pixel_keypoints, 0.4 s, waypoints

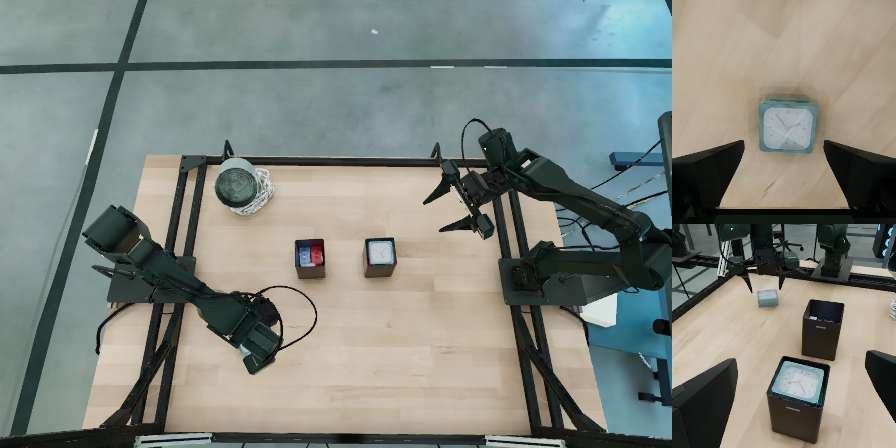R 221 -20 894, -87 47 16, -39 -84 37, 69. L -208 273 973, -1 42 91, -53 -77 35, 79. Camera 1056, 1 -41 -91

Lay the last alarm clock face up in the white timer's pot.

R649447500610514499589460501 L399658502402642504420702500
